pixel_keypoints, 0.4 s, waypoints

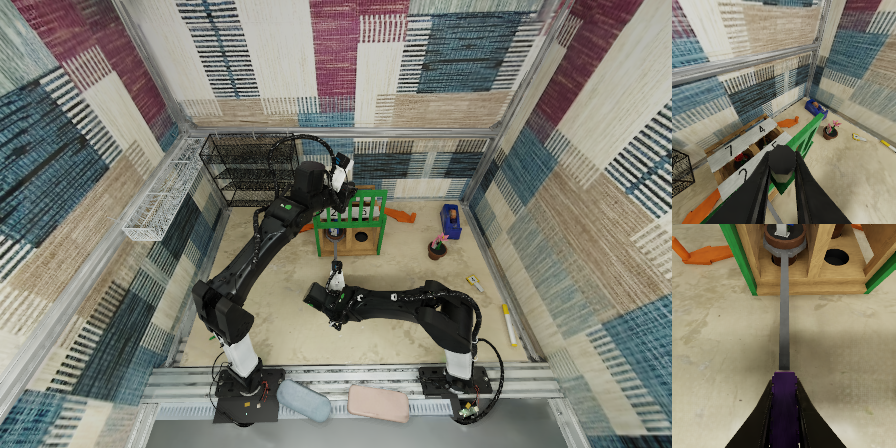R 1 224 885, -2 -9 100, 100 -1 2, 21. L 42 -103 751, 66 -30 69, 72 52 -46, 22. Camera 897, -2 -64 -77

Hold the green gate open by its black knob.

R501619511498599510504599509 L486462500517450507512445493
